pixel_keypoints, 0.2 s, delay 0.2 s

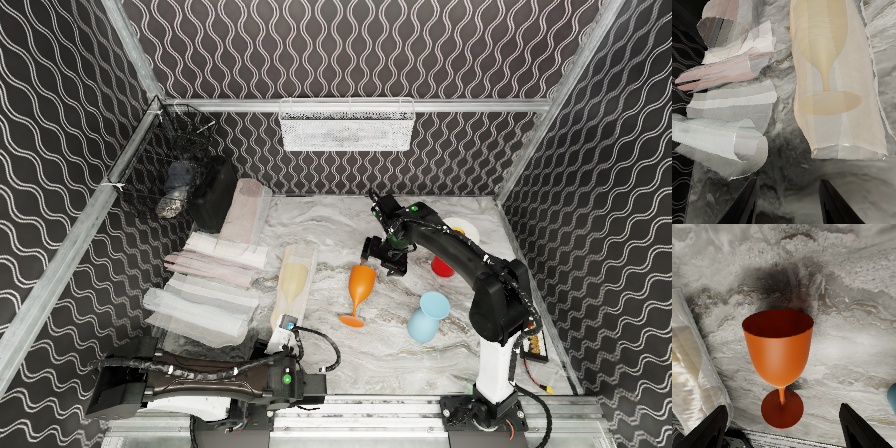R 113 123 888, -29 58 76, 92 39 5, 82. L -167 293 779, -26 -21 94, 87 37 32, 42. Camera 908, 0 -63 -78

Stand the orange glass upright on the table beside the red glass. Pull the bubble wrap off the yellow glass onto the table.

R549545543514564538550587540 L437715579446675569423665568
